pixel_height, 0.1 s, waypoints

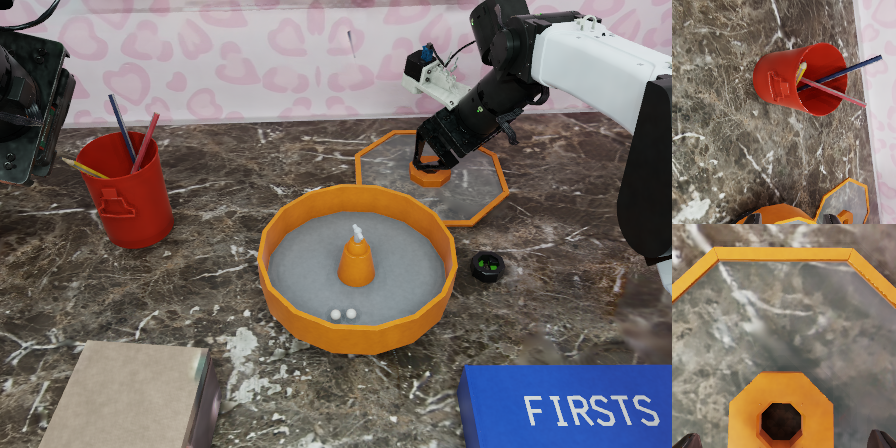R 145 492 655, -38 85 36, 70 1 71, 77. L -237 279 384, -13 78 61, 19 -58 79, 27. Camera 543, 0 70 71, 100 0 0

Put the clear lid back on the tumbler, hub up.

R437155040500500500501 L042138265500501500502
